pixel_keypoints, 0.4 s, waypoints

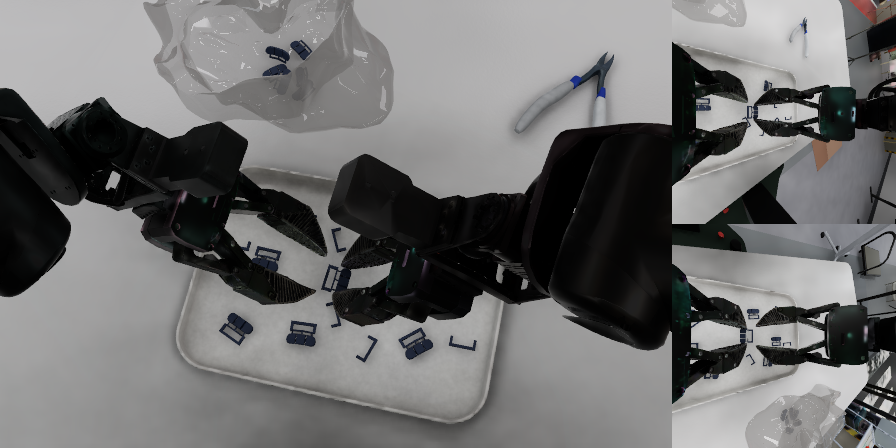R 11 54 846, -51 15 84, 29 -89 34, 27. L -24 43 847, 72 43 54, -28 90 -34, 36. Camera 852, -7 -37 -92

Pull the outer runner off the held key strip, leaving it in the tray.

R587563500506610502517559498 L384494504480599508490551499
